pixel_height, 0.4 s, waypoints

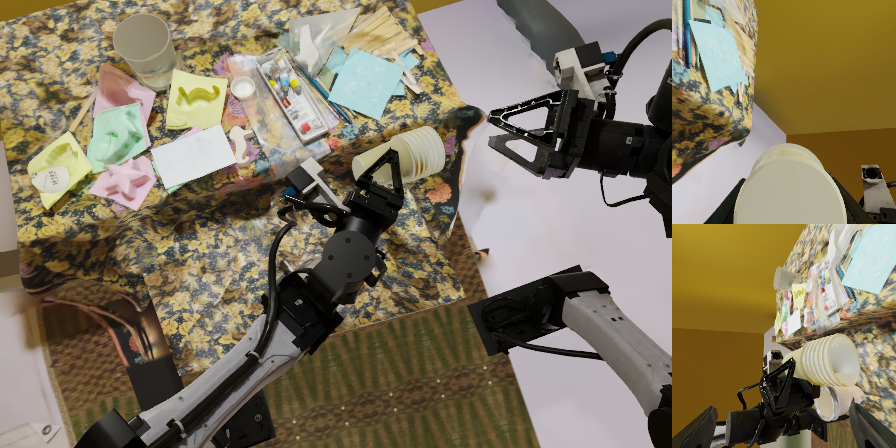R 198 499 249, -91 29 31, 34 93 11, 92. L 66 587 237, 36 13 92, 22 -98 5, 56. Camera 848, 0 97 26, 100 0 0

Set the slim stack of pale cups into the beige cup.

R498135347497498501500 L388163294512505460496
